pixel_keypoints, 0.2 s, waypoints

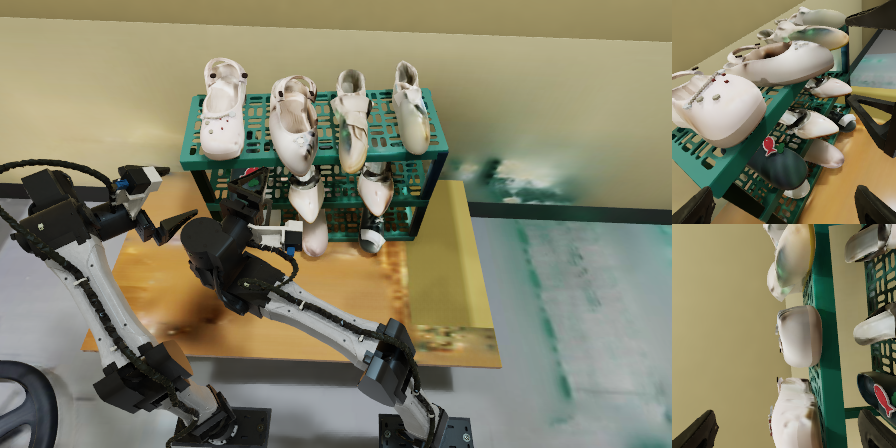R -130 -64 708, 40 -76 51, -9 52 85, 93. L -289 -57 701, 71 -43 56, 57 81 -11, 93. Camera 998, 2 -55 -83

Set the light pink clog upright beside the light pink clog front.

R394530515423424517434481511 L274495500360493500325415500
